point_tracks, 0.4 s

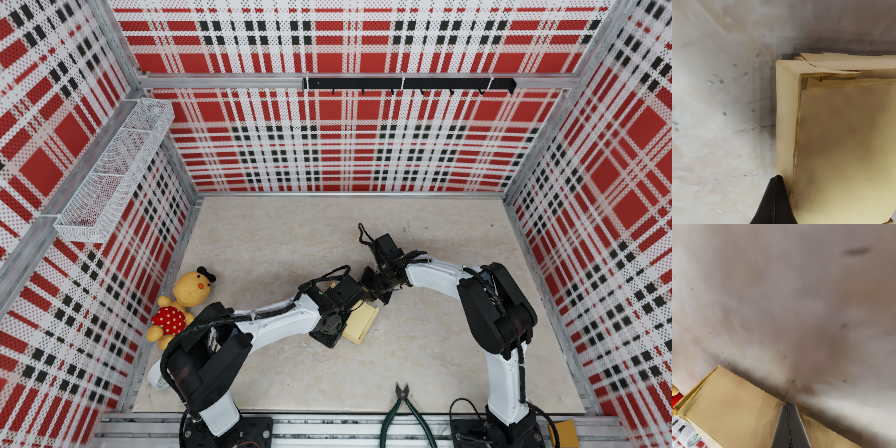R 69 208 967, -52 49 70, 75 65 11, 0. L -3 279 883, 12 45 88, 52 -79 33, 0. Camera 911, 0 -62 -78
0: (385.5, 280.1, 0.883)
1: (357.0, 293.4, 0.966)
2: (362.2, 297.6, 0.968)
10: (328.2, 320.4, 0.777)
11: (336.7, 325.9, 0.887)
12: (332.8, 332.7, 0.880)

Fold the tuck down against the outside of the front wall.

0: (385.5, 280.2, 0.883)
1: (357.0, 293.4, 0.966)
2: (362.1, 297.7, 0.968)
10: (328.7, 319.3, 0.784)
11: (335.7, 327.2, 0.892)
12: (331.8, 333.8, 0.884)
